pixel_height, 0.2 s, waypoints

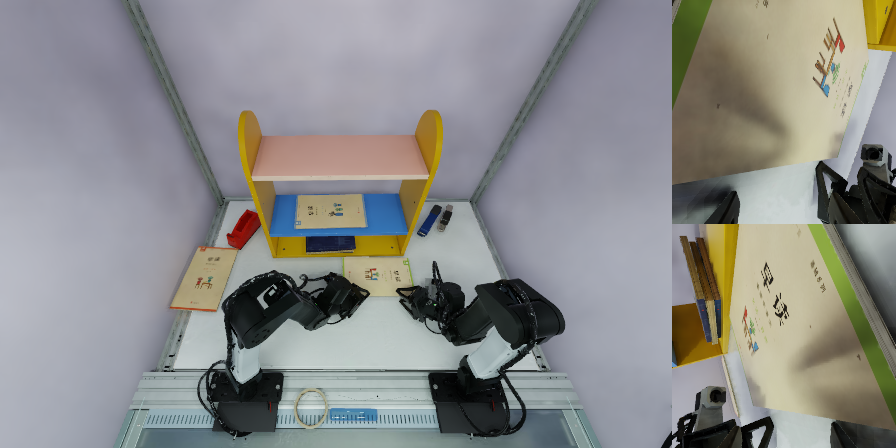R 231 863 394, -66 47 59, 34 88 -32, 49. L 96 863 388, 68 59 43, 49 -81 33, 50. Camera 894, 1 77 64, 100 -1 0

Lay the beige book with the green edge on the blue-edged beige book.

R401293024497504499501 L362294024500498501501
